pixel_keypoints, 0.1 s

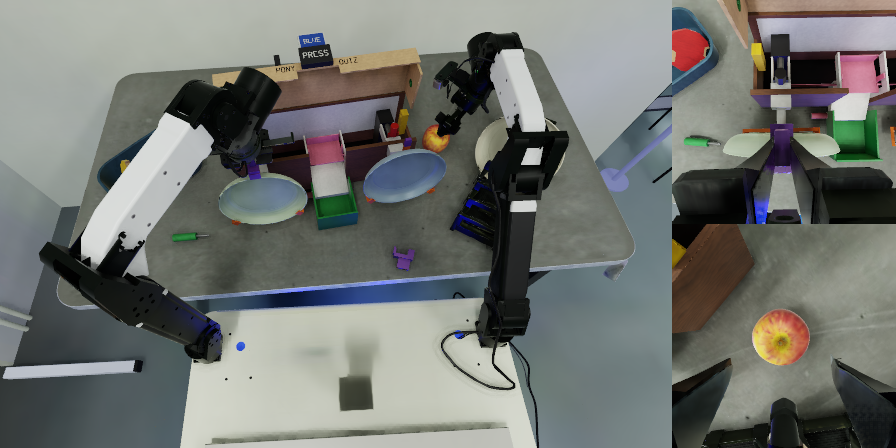R 288 -257 936, -19 31 93, 63 -69 36, 84. L -162 -128 703, -10 2 100, 98 -16 10, 12. Camera 819, -1 -47 -88

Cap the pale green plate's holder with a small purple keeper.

R638304500601369498624330501 L406381509421401506411404508
